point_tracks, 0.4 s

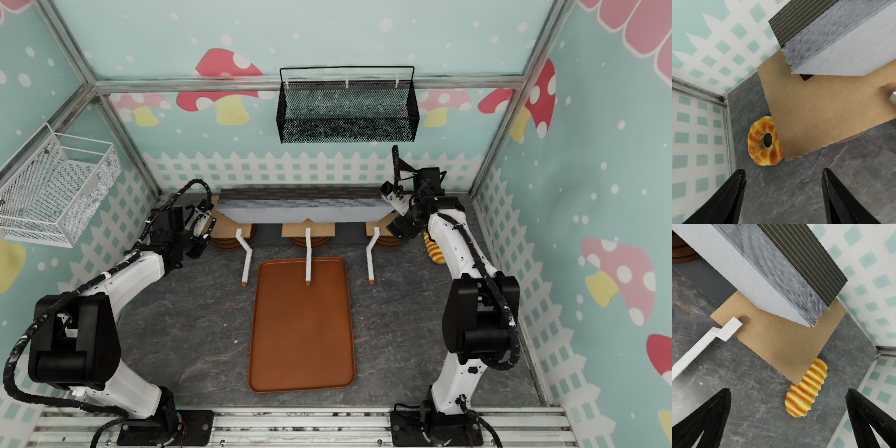R 196 -14 930, -8 6 100, 70 -71 10, 91. L -401 24 950, -12 -19 97, 81 54 21, 60. Camera 894, 0 -63 -78
0: (421.1, 215.2, 0.811)
1: (393.2, 233.4, 0.925)
2: (420.4, 204.8, 0.935)
10: (180.3, 242.8, 0.833)
11: (206.9, 240.2, 0.958)
12: (181.3, 224.9, 0.941)

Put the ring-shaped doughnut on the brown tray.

0: (441.6, 214.4, 0.834)
1: (406.1, 233.9, 0.936)
2: (438.8, 217.6, 0.962)
10: (163.1, 240.5, 0.855)
11: (193.3, 238.3, 0.979)
12: (164.8, 232.3, 0.968)
